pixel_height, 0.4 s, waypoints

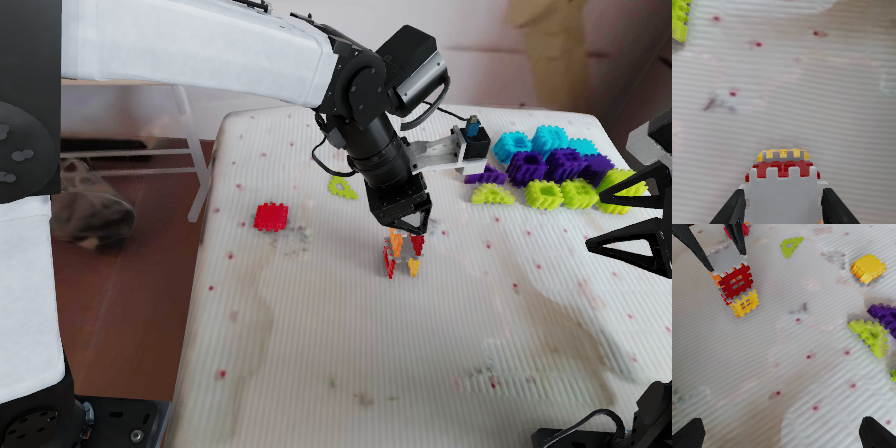R 333 333 315, -64 64 41, 54 1 84, 94. L 119 381 361, 50 86 5, 8 1 -100, 47. Camera 501, 3 75 67, 100 -3 0

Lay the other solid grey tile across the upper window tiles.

R606219168501499500501 L414217115499500501465
